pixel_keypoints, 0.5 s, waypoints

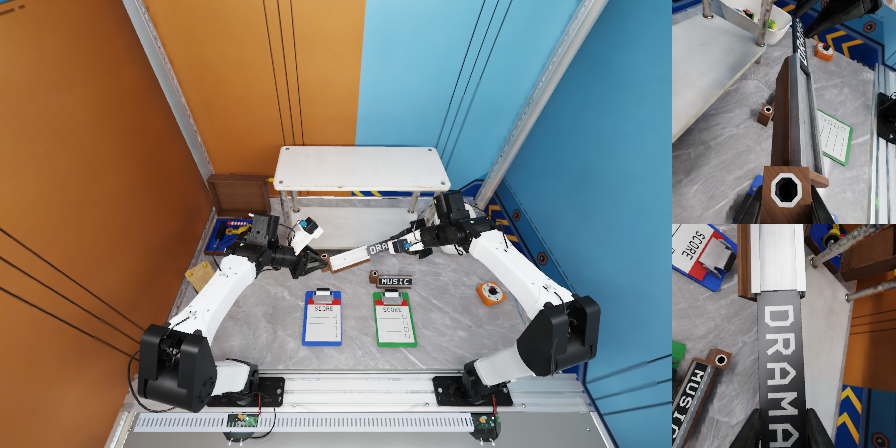R 174 54 803, -69 18 70, -24 -97 1, 30. L -40 102 764, 84 17 51, 38 49 -78, 27. Camera 863, 1 -65 -76

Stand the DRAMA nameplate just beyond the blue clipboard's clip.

R595520496557534497555524496 L445548500487559515485552487
